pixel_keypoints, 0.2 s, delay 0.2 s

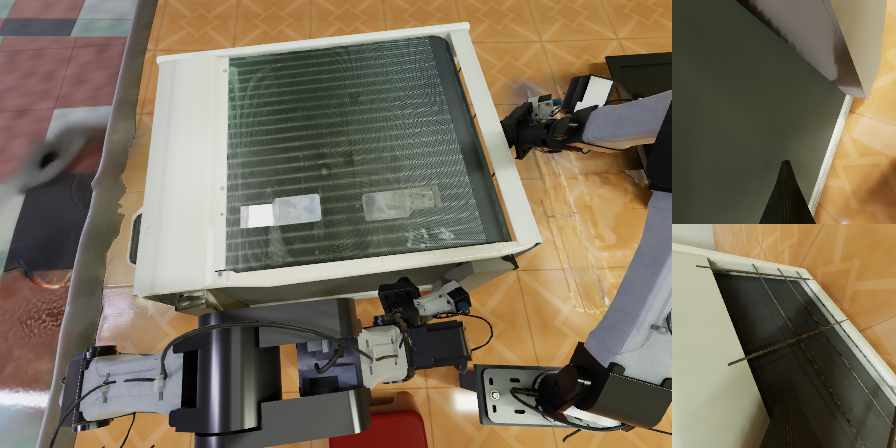R 346 -216 755, -55 -29 78, 47 67 58, 0. L 136 116 663, 19 -47 86, 34 86 39, 0. Camera 887, -1 -36 -93

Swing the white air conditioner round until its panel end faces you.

R702364503646352501648363501 L567645504569586503566574502
